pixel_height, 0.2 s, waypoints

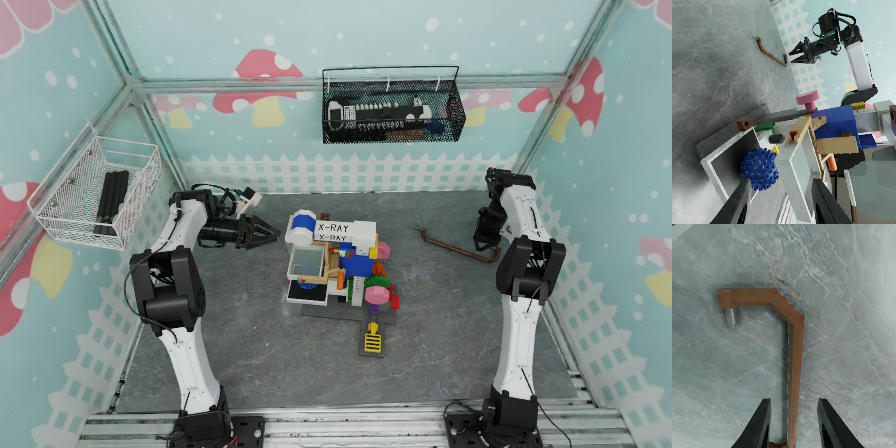R 437 824 602, 0 100 -1, -42 -1 -91, 36. L -155 683 522, 94 32 9, 33 -87 -36, 47. Camera 892, 0 77 63, 100 0 0

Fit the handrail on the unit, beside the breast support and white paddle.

R478248046502501502499 L274236209500500500501
